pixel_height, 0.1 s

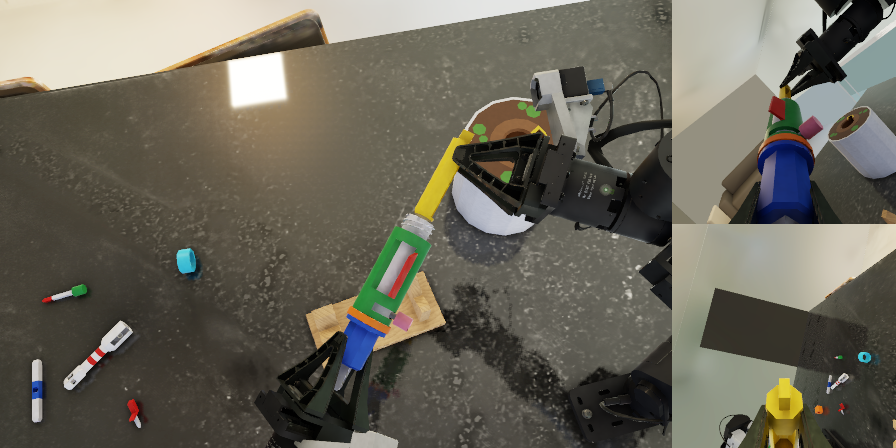R 84 503 274, -93 1 36, 9 97 23, 21. L -32 557 100, 50 -24 83, 70 68 -22, 30. Camera 844, -8 92 38, 100 8 0

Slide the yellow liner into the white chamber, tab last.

R464162339499500500479 L351350287500500500470
